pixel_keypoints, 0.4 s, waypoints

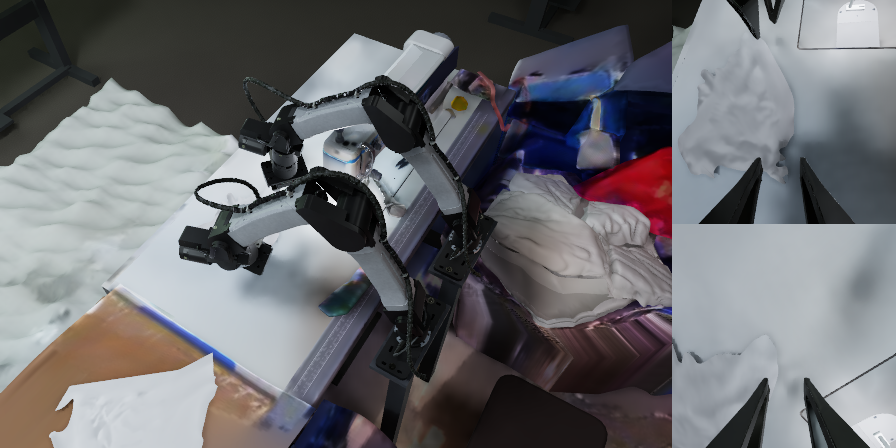R -127 -91 1420, -8 43 90, 94 -27 22, 37. L -178 58 1282, 13 -1 99, 91 40 -11, 39. Camera 1097, 0 -61 -79

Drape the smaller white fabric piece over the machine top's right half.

R447413511436453510454446510 L406553527435557524409540525
